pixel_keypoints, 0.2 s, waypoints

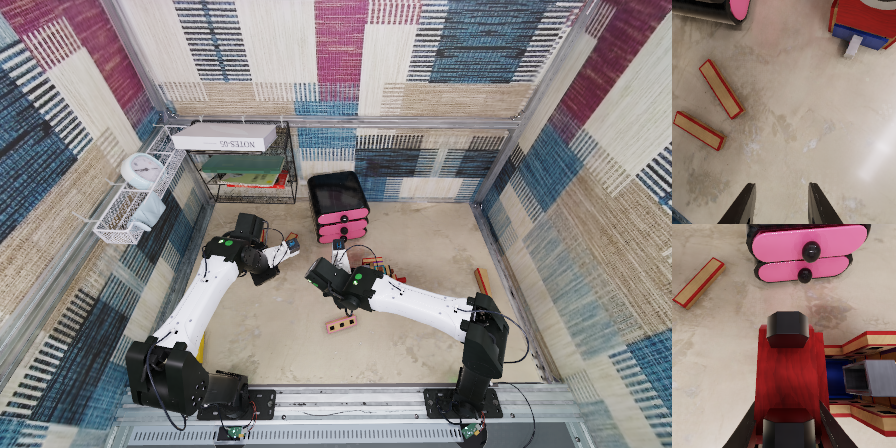R 9 149 834, -6 -8 99, 100 -8 6, 35. L -184 128 830, 20 29 94, 46 81 -35, 34. Camera 911, 1 -63 -78

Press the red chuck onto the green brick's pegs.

R507595509500578509506578507 L418555500442580498433552502
